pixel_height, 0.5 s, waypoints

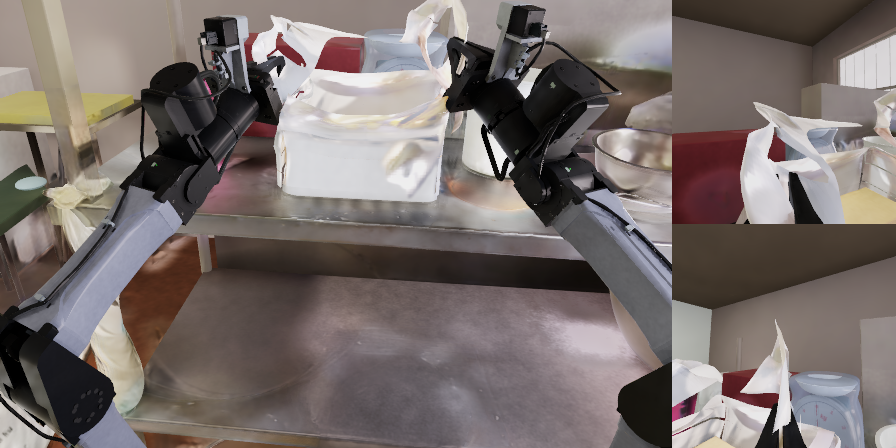R 168 90 713, -40 -53 74, 88 -1 47, 2. L -86 121 734, 45 -44 78, 87 1 -50, 9. Camera 767, 1 46 89, 100 -2 0

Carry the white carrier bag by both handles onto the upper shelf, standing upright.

R447064650490502496498 L284085612487498506491
